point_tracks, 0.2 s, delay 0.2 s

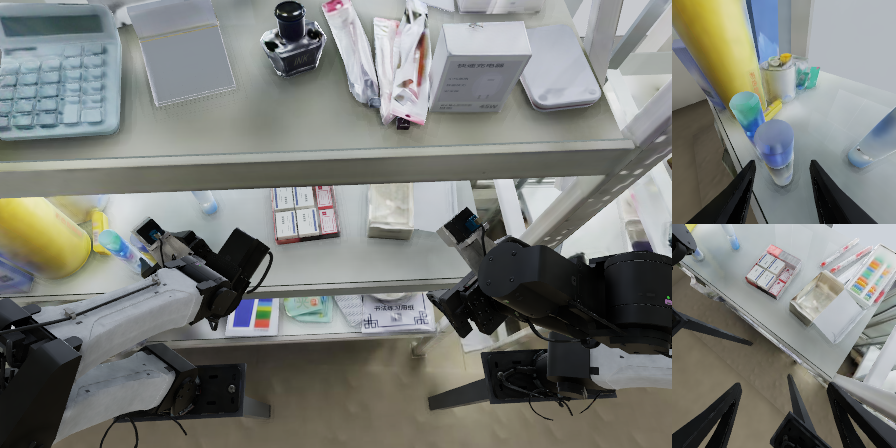R 171 76 591, -40 -5 91, 76 -58 30, 90. L -306 45 721, -76 -35 55, 61 -69 40, 58. Camera 763, 0 -44 -90
0: (525.5, 295.3, 0.482)
1: (429.8, 302.2, 0.575)
2: (481.9, 254.3, 0.608)
10: (199.3, 279.5, 0.655)
11: (176.4, 234.4, 0.737)
12: (141.3, 266.4, 0.705)

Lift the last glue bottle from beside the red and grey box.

0: (440.9, 276.6, 0.506)
1: (359.6, 281.3, 0.598)
2: (412.8, 234.9, 0.629)
10: (198.4, 282.8, 0.631)
11: (176.9, 235.7, 0.714)
12: (140.3, 268.7, 0.684)
